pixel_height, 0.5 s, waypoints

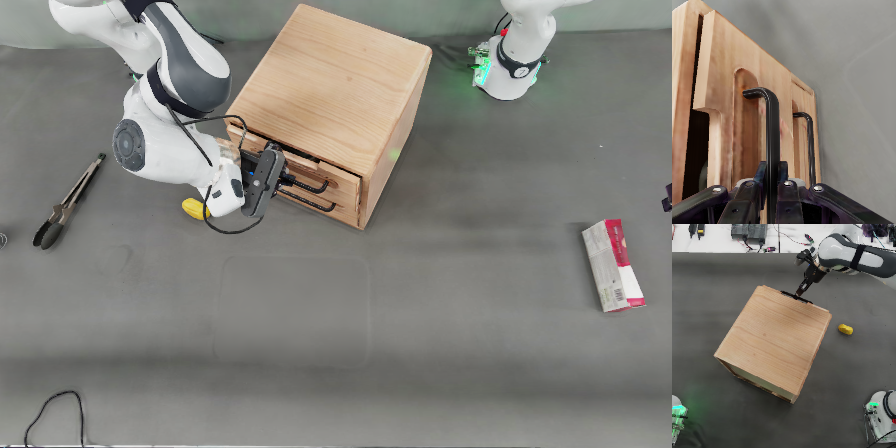R -126 762 379, 50 83 25, -38 47 -79, 13. Camera 1043, -3 94 34, 100 3 0

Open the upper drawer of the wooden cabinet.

R271208281500500500488
